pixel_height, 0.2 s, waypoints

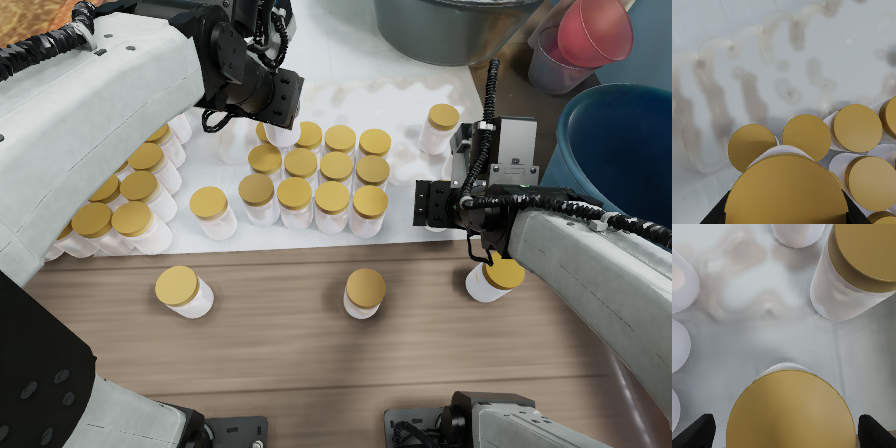R 192 478 289, 3 83 55, 100 0 -4, 84. L -79 367 390, 19 80 57, 95 1 -32, 54. Camera 550, 2 89 46, 100 -2 0

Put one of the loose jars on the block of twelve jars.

R447200075503500499499 L278112167496500501488
